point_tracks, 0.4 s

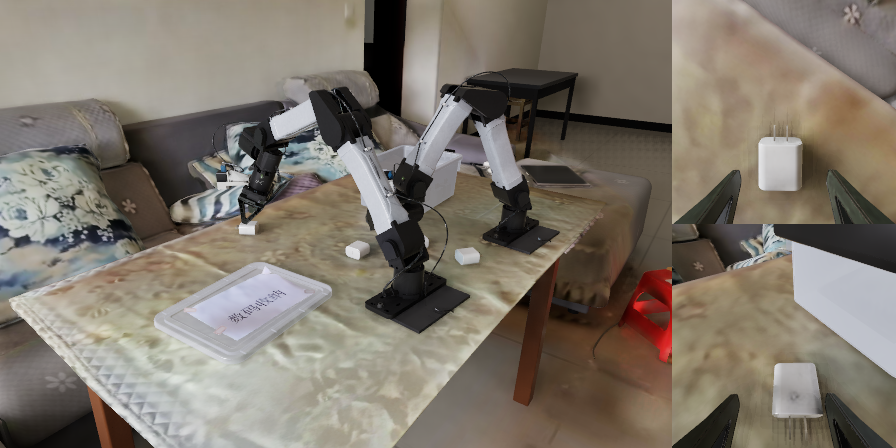R 121 -18 1371, -32 7 95, 94 -9 32, 72. L -231 -26 1347, -38 83 42, 10 -41 91, 71. Camera 553, 0 -92 -39
0: (400.1, 213.5, 1.258)
1: (365.1, 218.8, 1.356)
2: (396.0, 216.0, 1.386)
10: (263.5, 175.2, 1.297)
11: (253.5, 207.8, 1.388)
12: (244.7, 221.2, 1.306)

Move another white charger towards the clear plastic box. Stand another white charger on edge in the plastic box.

0: (400.2, 218.8, 1.273)
1: (366.5, 223.9, 1.373)
2: (397.2, 219.6, 1.401)
10: (261.8, 185.7, 1.308)
11: (253.5, 218.6, 1.398)
12: (244.3, 231.9, 1.314)
